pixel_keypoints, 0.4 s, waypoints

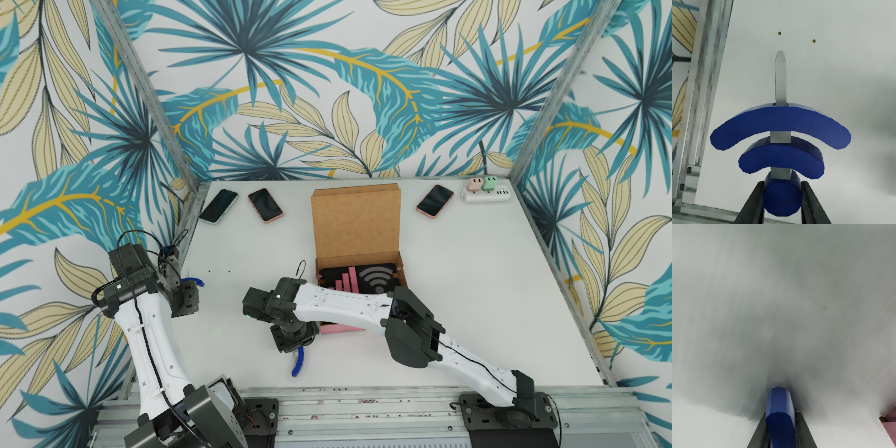R -95 302 842, 2 63 78, 90 -36 27, 14. L -340 176 748, -7 25 96, 98 -17 12, 23. Camera 859, -2 -62 -78

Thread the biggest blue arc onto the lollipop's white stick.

R456640470457673475467666473 L328613500358614499343617501
